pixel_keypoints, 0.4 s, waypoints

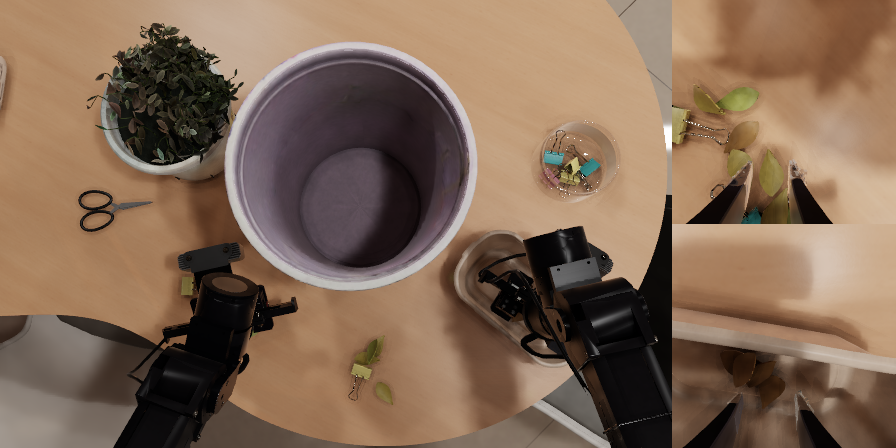R 251 118 803, 3 13 99, 83 55 -9, 38. L -134 102 841, -1 -26 96, 98 -20 -4, 26. Camera 857, -8 -14 -99

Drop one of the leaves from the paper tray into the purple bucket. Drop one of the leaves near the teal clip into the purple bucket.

R715635528666614524706652524 L393668522421608519393617519
